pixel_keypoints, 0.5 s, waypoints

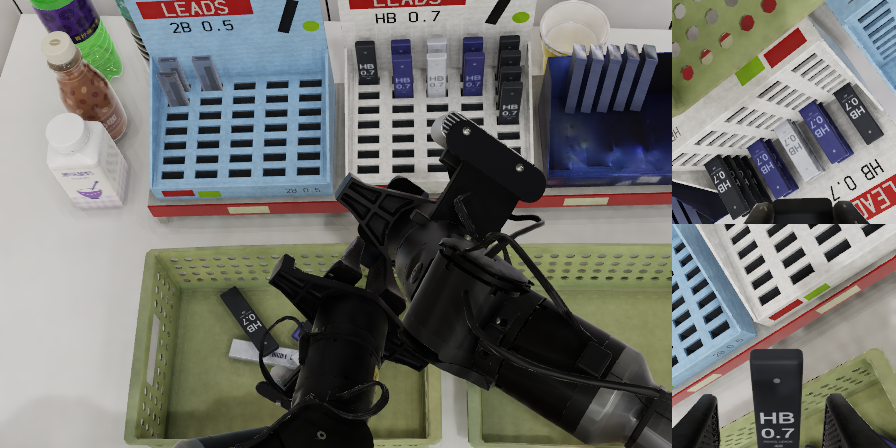R 61 -8 721, -6 -25 97, 83 53 19, 34. L 25 31 772, 17 -58 79, -83 -52 -20, 19. Camera 879, -10 -45 -89

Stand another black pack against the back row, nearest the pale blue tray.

R598541531545453527603510527 L506701501516543502542567499
